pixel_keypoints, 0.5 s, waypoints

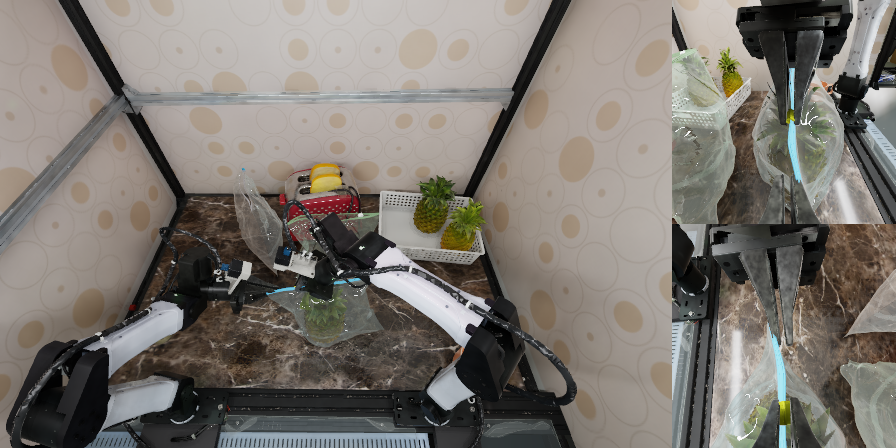R -85 148 716, -64 46 61, 9 -75 66, 8. L -155 162 737, 99 6 11, 3 78 -62, 5. Camera 878, -1 -64 -77

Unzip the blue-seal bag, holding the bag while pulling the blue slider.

R534556454498592465498580458 L386596502435603508437593502
